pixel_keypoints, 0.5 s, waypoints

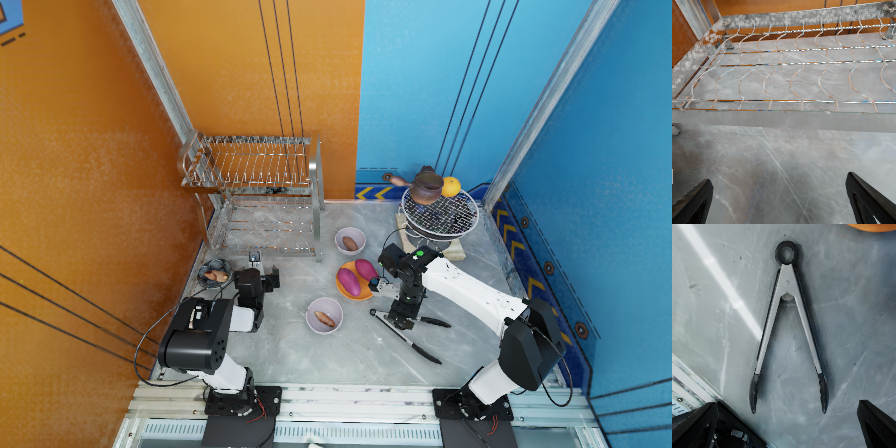R 200 250 816, 7 66 75, 45 -69 56, 95. L -263 154 972, -15 -42 89, 99 -2 15, 95. Camera 912, -1 -63 -77

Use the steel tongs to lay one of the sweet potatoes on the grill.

R567625606560676595571627589 L420600500
